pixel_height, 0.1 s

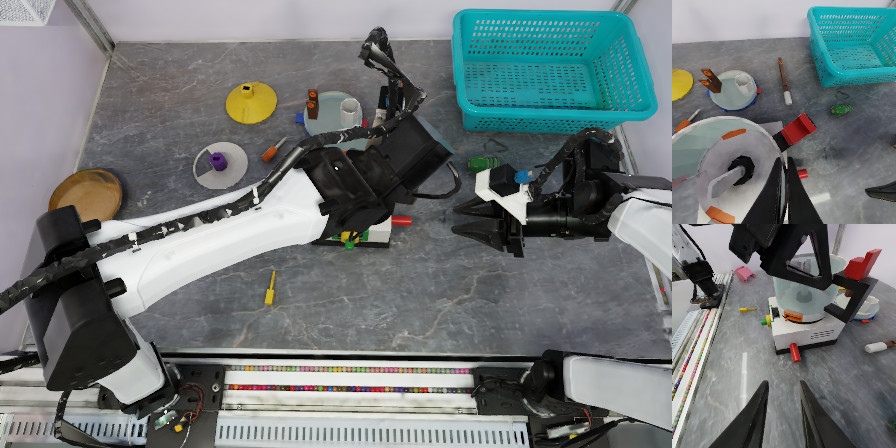R 178 570 240, -88 44 17, 22 7 97, 30. L 64 526 318, 21 70 68, 97 -8 -22, 7. Camera 693, -3 92 38, 100 3 0

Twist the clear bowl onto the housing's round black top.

R461220122500500500501 L388167156500501501493
